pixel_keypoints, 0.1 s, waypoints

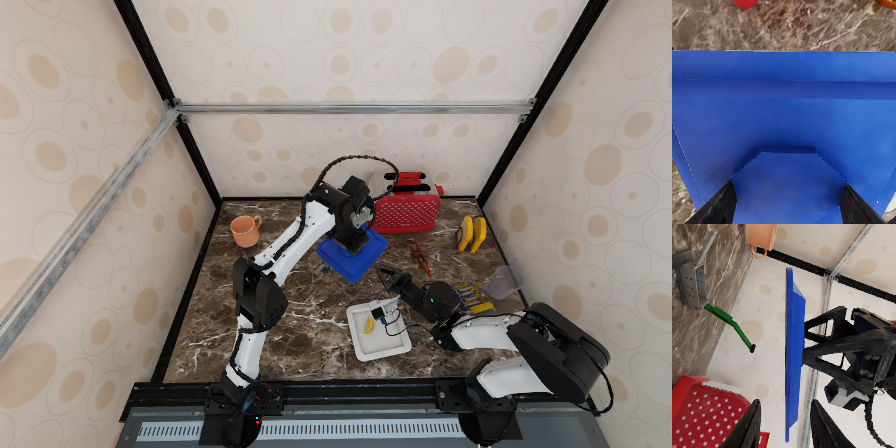R 125 130 796, -71 -53 45, -22 -44 -87, 35. L 41 57 822, 21 45 87, 71 54 -45, 70. Camera 879, 0 -64 -77

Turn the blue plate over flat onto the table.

R574605505541567499539560508 L506503499524541503504517497
